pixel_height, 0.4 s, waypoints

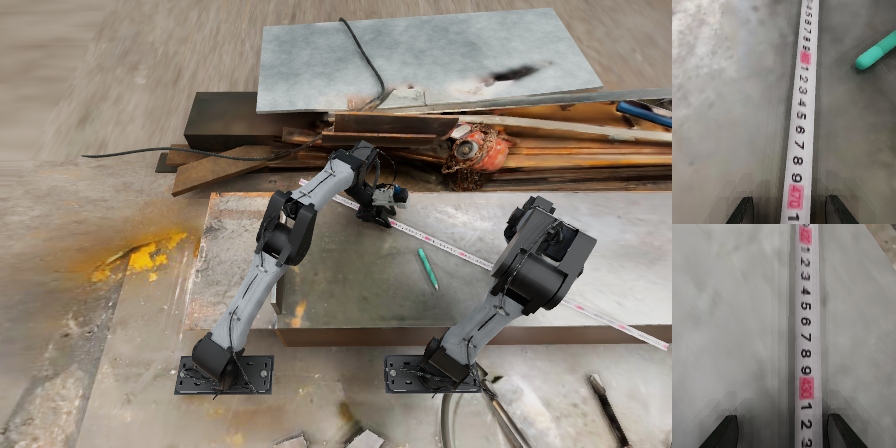R 506 856 321, 50 82 -26, -46 -1 -89, 52. L 157 857 495, 68 67 -29, -37 -2 -93, 42. Camera 871, 1 87 49, 100 -1 0

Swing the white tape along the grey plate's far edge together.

R533279014501501498501 L387218003500498496501
